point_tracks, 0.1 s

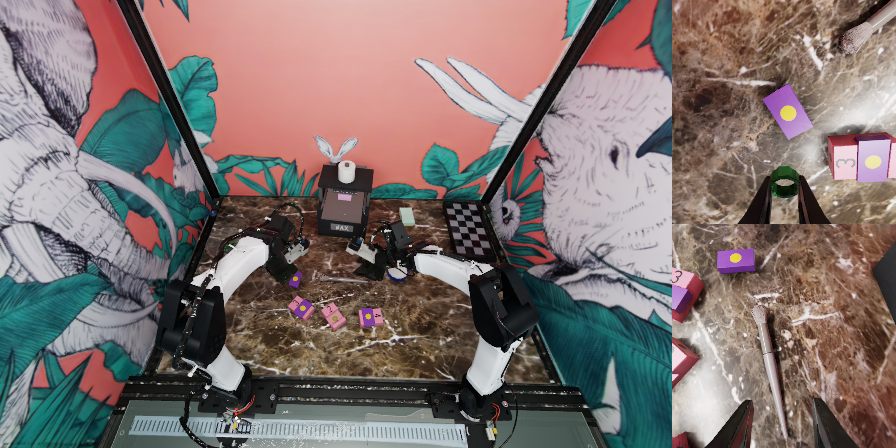R 73 139 897, -66 29 69, 30 -74 60, 40. L -160 161 868, 6 50 87, 74 56 -37, 21. Camera 863, 1 -64 -77
0: (387.7, 259.3, 0.814)
1: (356.1, 274.8, 0.879)
2: (360.9, 259.3, 0.916)
10: (275.3, 261.0, 0.764)
11: (289.2, 279.9, 0.860)
12: (280.4, 271.5, 0.875)

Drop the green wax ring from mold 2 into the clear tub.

0: (374.2, 260.0, 0.840)
1: (345.0, 281.8, 0.885)
2: (345.7, 266.0, 0.926)
10: (263.1, 252.9, 0.768)
11: (278.3, 265.4, 0.876)
12: (272.4, 264.0, 0.879)
